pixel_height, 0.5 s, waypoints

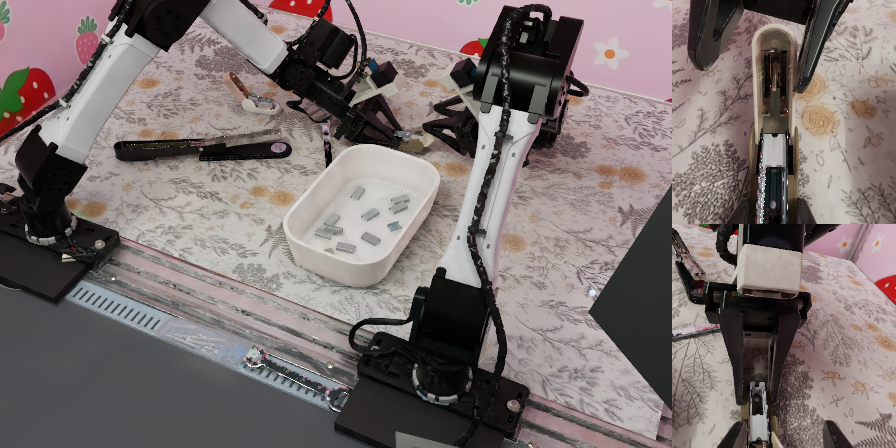R 152 724 1017, -82 24 52, 48 -21 85, 43. L 86 775 1037, 83 46 -32, -37 4 -93, 26. Camera 795, -1 69 73, 100 2 0

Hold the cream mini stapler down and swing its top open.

R449115093498505491499 L391141013498501502474
